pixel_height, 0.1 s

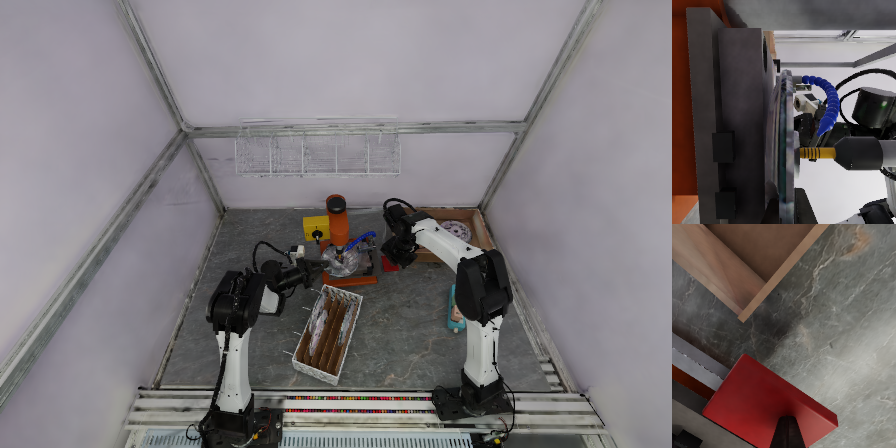R 184 802 524, -8 99 13, 65 15 -75, 0. L -52 784 506, 91 -1 41, -1 -100 -1, 6. Camera 882, -1 75 66, 100 2 0

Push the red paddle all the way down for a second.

R393263081500500500500 L325265098500500500494
